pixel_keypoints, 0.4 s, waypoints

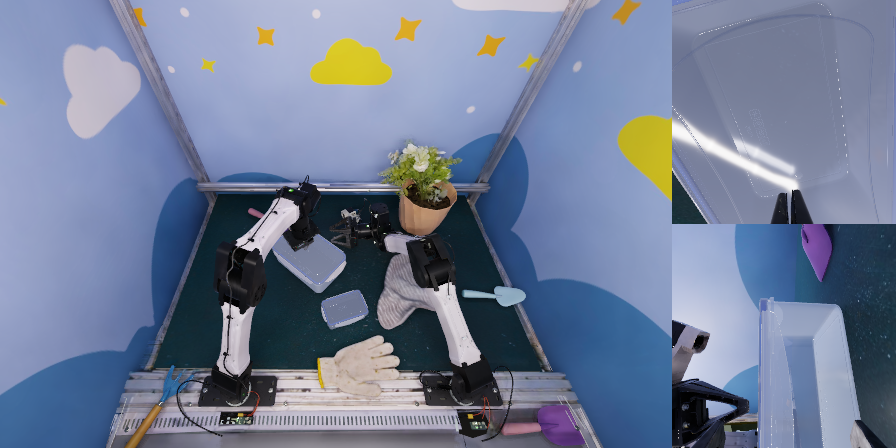R -9 39 1012, -99 11 -1, 6 62 78, 68. L -104 76 915, 2 57 82, 82 -48 32, 0. Camera 876, 1 -64 -77

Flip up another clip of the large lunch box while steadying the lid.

R530506492497500484498524494 L464504500471532500466536500
